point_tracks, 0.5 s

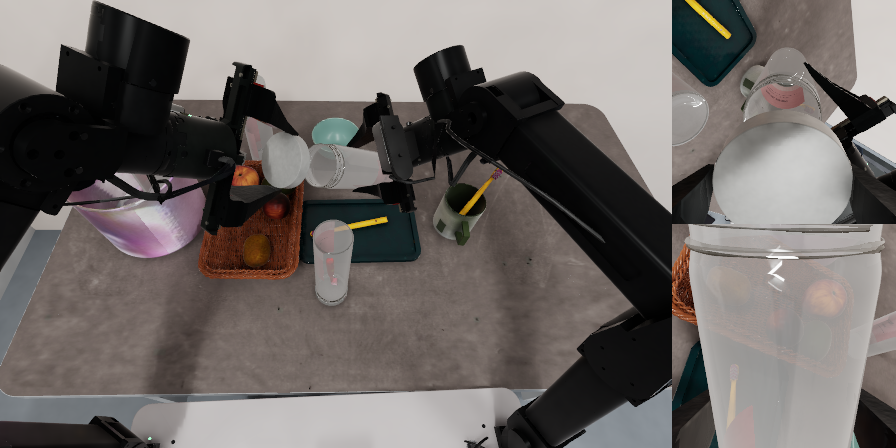R 31 -86 558, -71 19 68, -21 -98 6, 63. L -65 -74 422, 58 -4 81, 31 -91 -27, 66. Camera 700, 2 -53 -85
0: (423.2, 142.0, 0.477)
1: (361.6, 194.4, 0.556)
2: (350.5, 143.4, 0.561)
10: (187.7, 147.5, 0.324)
11: (291.1, 125.1, 0.410)
12: (271.8, 194.9, 0.433)

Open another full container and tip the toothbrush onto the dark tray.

0: (424.3, 142.2, 0.475)
1: (357.8, 182.5, 0.551)
2: (352.3, 156.9, 0.554)
10: (187.8, 147.6, 0.324)
11: (286.5, 142.4, 0.415)
12: (276.3, 179.2, 0.428)
